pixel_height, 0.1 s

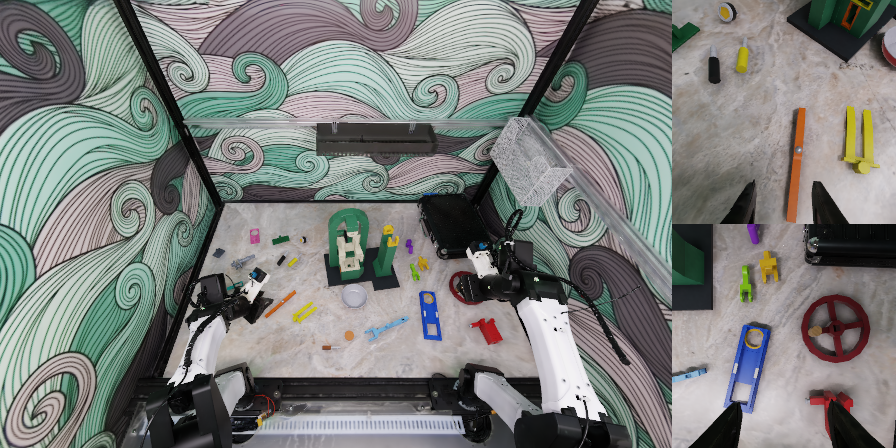R 377 697 362, -6 88 47, 99 0 14, 60. L -218 801 374, 46 68 57, 79 -3 -61, 38. Camera 887, 0 76 64, 100 0 0

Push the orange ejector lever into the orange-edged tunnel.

R471286190500500500499 L270301069500508501500
